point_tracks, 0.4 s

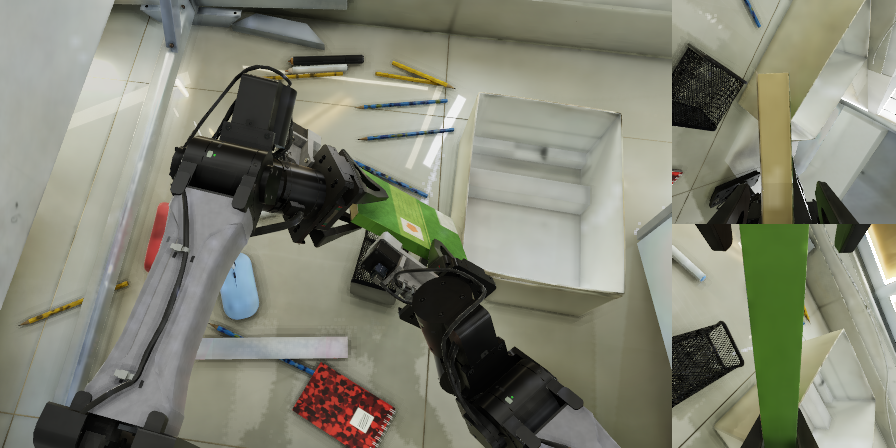R 125 37 687, -4 -62 79, 57 -66 -49, 15. L 36 -21 658, 74 14 66, 57 -65 -50, 49. Camera 845, 0 -37 -93
0: (453.3, 324.0, 0.593)
1: (424.9, 261.1, 0.696)
2: (443.1, 243.7, 0.679)
10: (287.0, 188.7, 0.579)
11: (382.4, 187.9, 0.641)
12: (348.4, 225.4, 0.676)

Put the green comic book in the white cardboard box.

0: (459.0, 313.0, 0.581)
1: (431.5, 246.6, 0.680)
2: (441.3, 236.0, 0.669)
10: (191.4, 179.2, 0.513)
11: (304.8, 169.0, 0.579)
12: (269.6, 205.2, 0.620)
